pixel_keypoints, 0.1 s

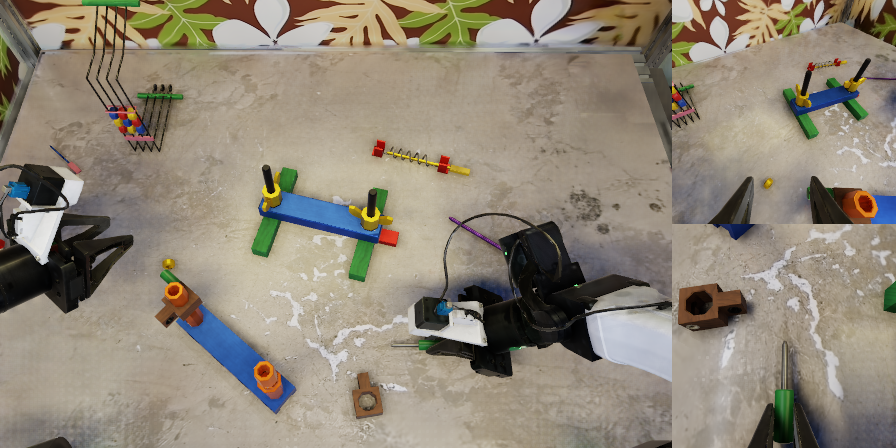R 132 159 702, -65 35 68, 3 -88 48, 12. L -260 13 615, 59 -36 73, 78 50 -38, 40. Camera 720, -1 -48 -88

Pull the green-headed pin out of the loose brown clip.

R678649500600690504599668496 L166578494291526489258482484
